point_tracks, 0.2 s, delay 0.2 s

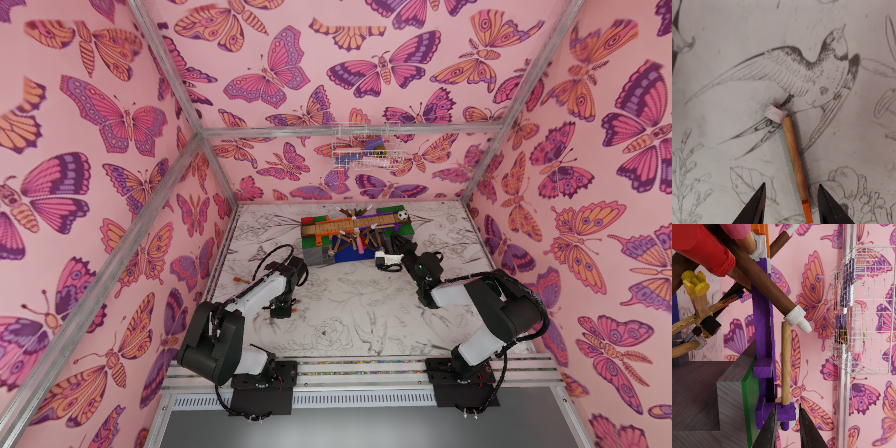R 210 46 877, -38 -72 58, -3 -62 -79, 15. L -196 302 833, -25 65 72, -9 -76 65, 34. Camera 886, -1 -64 -77
0: (412.3, 263.4, 0.807)
1: (392.9, 239.3, 0.890)
2: (394.4, 233.7, 0.863)
10: (282.6, 296.5, 0.747)
11: (279.9, 303.9, 0.851)
12: (278.9, 319.3, 0.816)

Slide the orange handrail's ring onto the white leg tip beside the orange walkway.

0: (412.3, 263.4, 0.807)
1: (392.9, 239.2, 0.890)
2: (394.4, 233.7, 0.863)
10: (282.0, 299.2, 0.765)
11: (279.3, 306.2, 0.869)
12: (278.1, 321.8, 0.833)
